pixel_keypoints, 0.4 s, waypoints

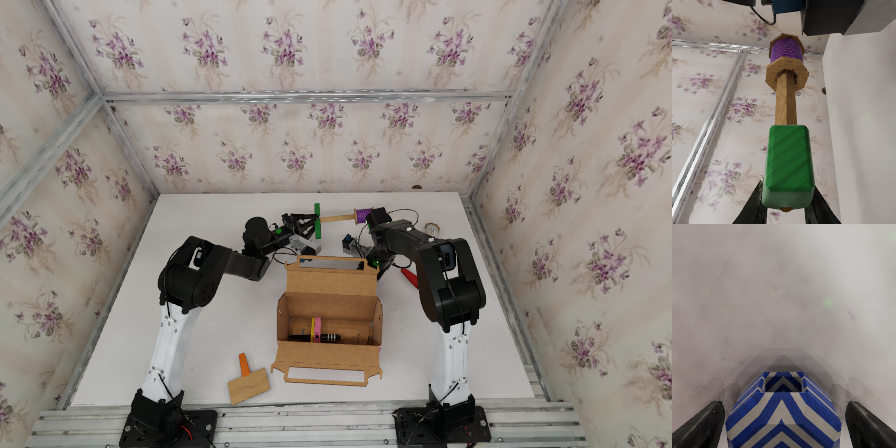R 97 149 1005, -21 53 82, 56 -62 55, 85. L -61 -9 1000, 85 -43 30, 8 67 74, 26. Camera 885, 1 -65 -76

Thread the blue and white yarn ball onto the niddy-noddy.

R545547500526586512538563490 L443522500480499491480492510
